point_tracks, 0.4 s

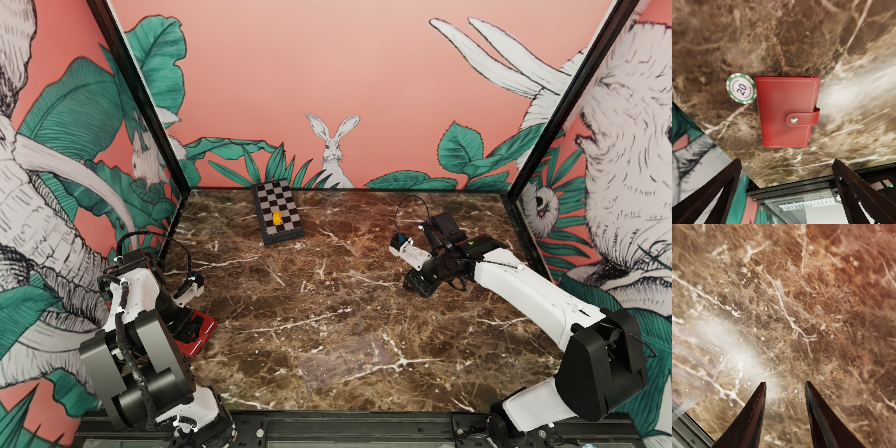R 187 140 847, -31 37 88, 68 -56 47, 41. L -377 253 822, -3 64 77, 92 31 -22, 92. Camera 878, 2 -63 -77
0: (440.0, 268.4, 0.741)
1: (404.9, 288.7, 0.832)
2: (419.0, 273.0, 0.861)
10: (159.9, 306.8, 0.730)
11: (197.7, 338.9, 0.809)
12: (159.1, 321.1, 0.834)

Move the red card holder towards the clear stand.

0: (440.0, 268.4, 0.741)
1: (405.0, 288.7, 0.832)
2: (418.9, 273.1, 0.861)
10: (162.4, 310.8, 0.741)
11: (199.9, 342.7, 0.819)
12: (162.2, 324.6, 0.847)
